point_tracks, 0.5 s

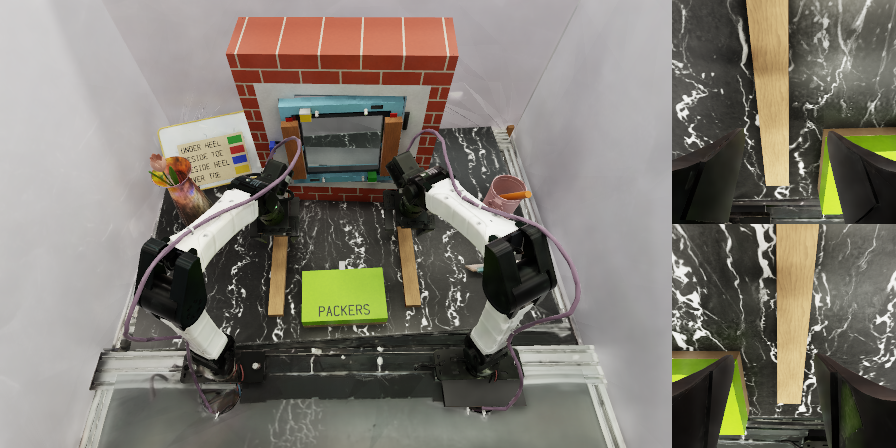R 180 14 979, 1 23 97, 100 -3 0, 66. L -148 31 983, 3 22 97, 100 -4 -2, 67. Camera 964, -4 -52 -85
0: (414.1, 218.3, 0.862)
1: (388.6, 230.0, 0.979)
2: (421.7, 228.9, 0.979)
10: (270.0, 225.9, 0.866)
11: (295.8, 235.3, 0.982)
12: (262.8, 236.5, 0.984)

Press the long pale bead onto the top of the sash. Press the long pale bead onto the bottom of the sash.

0: (416.2, 226.9, 0.890)
1: (392.8, 250.2, 0.994)
2: (425.7, 249.3, 0.993)
10: (265.6, 233.0, 0.896)
11: (290.5, 254.3, 0.999)
12: (258.3, 255.6, 1.000)
